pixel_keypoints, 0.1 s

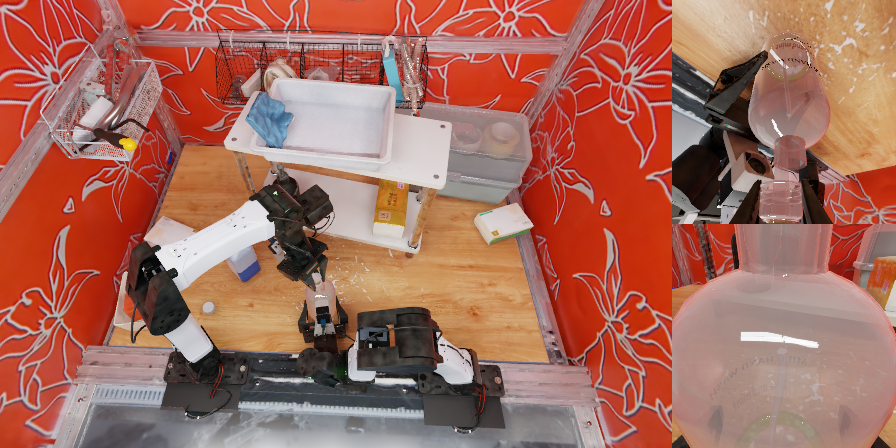R -37 201 920, -12 -79 60, 99 -11 6, 74. L -46 131 817, 31 73 61, 64 -64 44, 25. Camera 932, 0 -55 -84

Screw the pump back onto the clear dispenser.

R490687500475620501496615499 L462536518485583511480592525
